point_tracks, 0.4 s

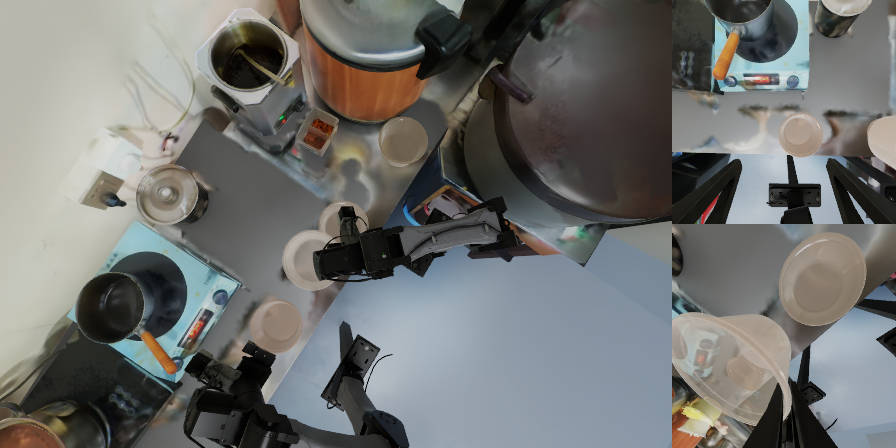R 11 83 825, -27 12 96, 96 -4 28, 9. L -208 299 720, -38 -14 92, 54 -84 10, 92. Camera 1055, 0 -13 -99
0: (356.6, 256.8, 0.710)
1: (334.8, 258.3, 0.821)
2: (346.1, 257.5, 0.829)
10: (246.6, 398.3, 0.610)
11: (253.5, 341.3, 0.725)
12: (224.0, 387.2, 0.714)

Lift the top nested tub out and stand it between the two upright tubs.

0: (346.2, 266.2, 0.793)
1: (327.8, 269.7, 0.902)
2: (337.4, 267.6, 0.910)
10: (246.6, 398.3, 0.610)
11: (253.6, 341.2, 0.725)
12: (223.9, 387.3, 0.714)
